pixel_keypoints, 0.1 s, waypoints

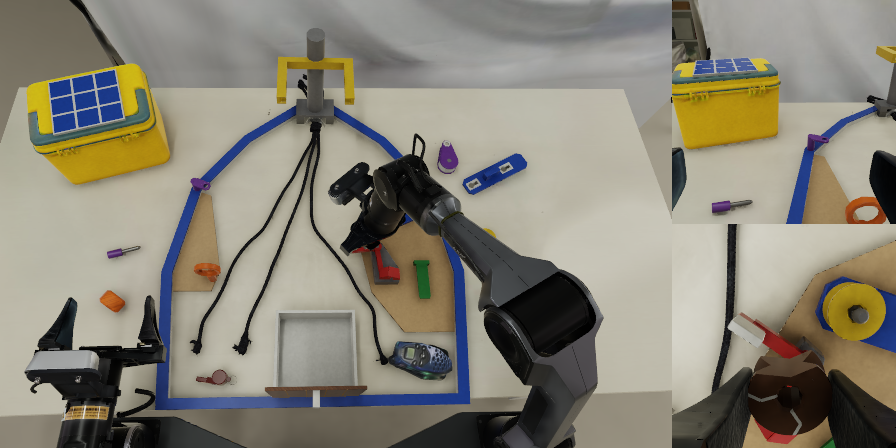R 66 18 836, -11 37 92, 75 -58 32, 38. L -318 118 652, -6 -86 50, 100 -1 9, 99. Camera 857, 5 -42 -90

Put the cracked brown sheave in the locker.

R541499480517552482535521483
